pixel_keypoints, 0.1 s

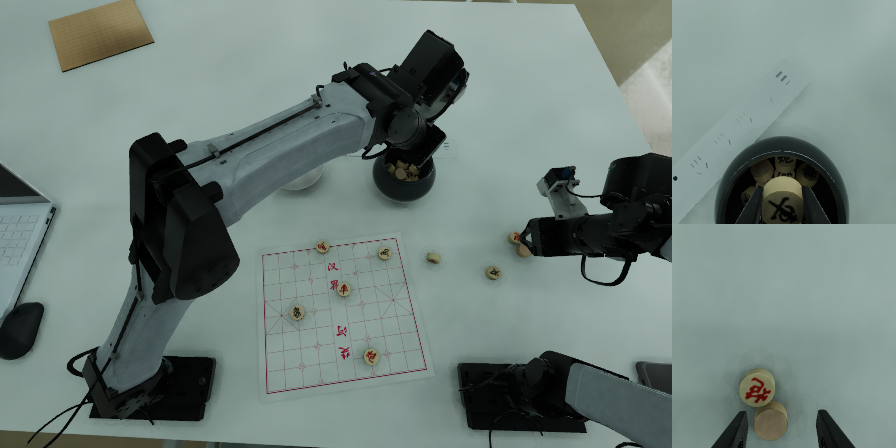R 392 26 549, 5 9 100, 100 -6 -4, 45. L 161 -155 536, 48 -6 88, 65 70 -30, 25. Camera 561, -1 -40 -92

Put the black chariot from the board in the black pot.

R750521503679527502715524503 L567361522590390521577374515
